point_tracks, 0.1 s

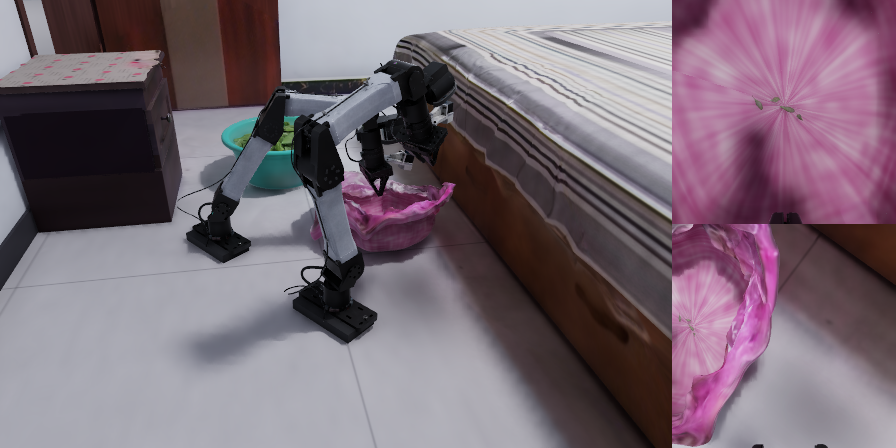R 218 -152 1208, 32 58 75, 73 35 -58, 23. L 124 -92 1462, 18 84 51, 30 44 -84, 3. Camera 797, 0 -87 -50
0: (418.2, 122.6, 1.118)
1: (420.6, 157.1, 1.220)
2: (436.0, 162.1, 1.195)
10: (373.3, 153.5, 1.401)
11: (380.9, 193.4, 1.452)
12: (377.8, 190.2, 1.471)

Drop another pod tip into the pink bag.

0: (418.2, 122.6, 1.118)
1: (420.6, 157.0, 1.220)
2: (436.0, 162.2, 1.195)
10: (376.0, 161.7, 1.421)
11: (382.7, 200.7, 1.473)
12: (379.8, 197.9, 1.490)
